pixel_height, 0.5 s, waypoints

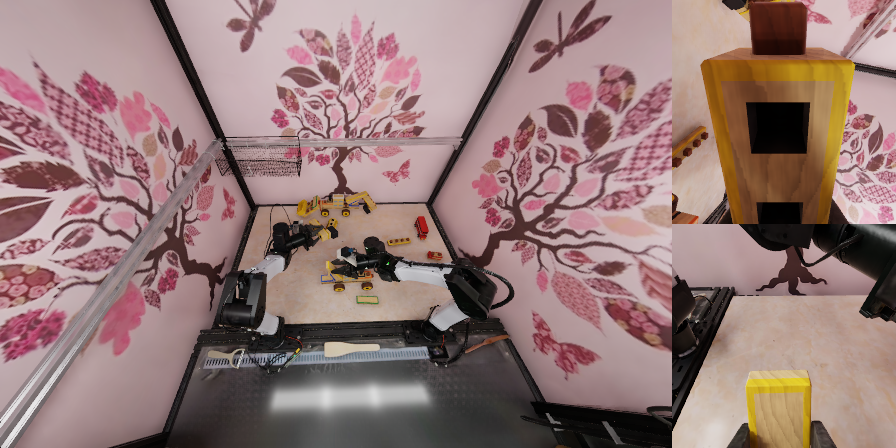R -4 697 355, -96 29 -3, -3 1 100, 31. L -64 657 509, 84 12 53, 1 -98 21, 31. Camera 871, 0 77 64, 100 0 0

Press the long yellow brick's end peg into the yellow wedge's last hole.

R329267174501500474469 L321231213500500500469
